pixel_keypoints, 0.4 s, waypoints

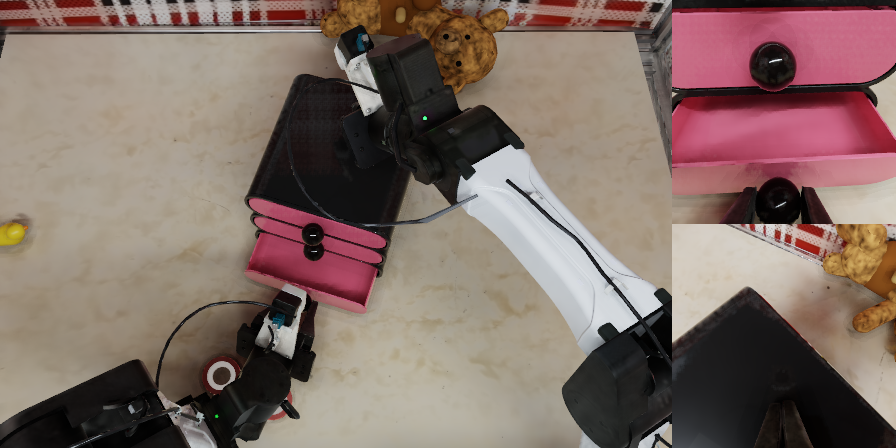R 32 -136 797, -35 -27 90, 86 -47 19, 0. L -51 115 869, 34 -67 65, 93 36 -12, 29. Camera 885, 1 -37 -93

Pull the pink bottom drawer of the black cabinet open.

R565366515519358516532348516 L404817453451712474425698471
